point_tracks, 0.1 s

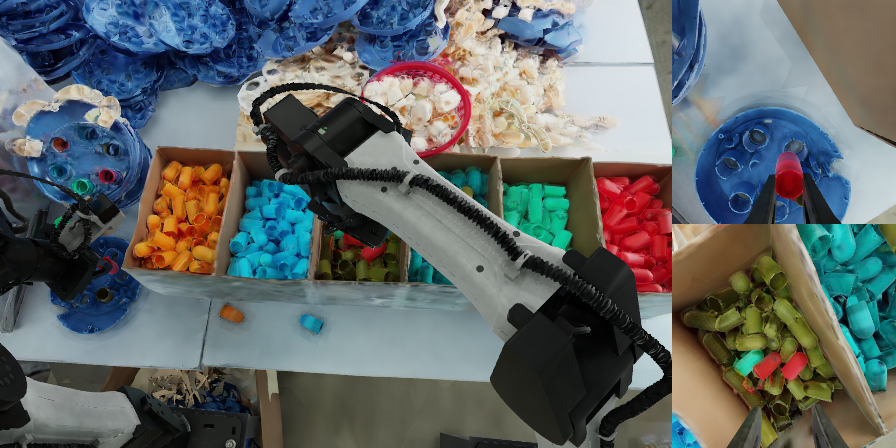R 40 -4 647, 21 23 95, 84 46 -29, 35. L -371 63 744, 24 12 96, 76 59 -26, 18. Camera 777, -4 -37 -93
0: (349.6, 196.4, 0.533)
1: (348.1, 212.1, 0.655)
2: (382.8, 230.7, 0.639)
10: (35.4, 260.6, 0.629)
11: (108.0, 271.8, 0.739)
12: (92.6, 256.7, 0.749)

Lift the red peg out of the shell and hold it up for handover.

0: (348.9, 201.7, 0.524)
1: (337.1, 210.0, 0.646)
2: (376.7, 220.5, 0.639)
10: (35.3, 260.5, 0.629)
11: (107.2, 271.0, 0.740)
12: (93.2, 257.3, 0.749)
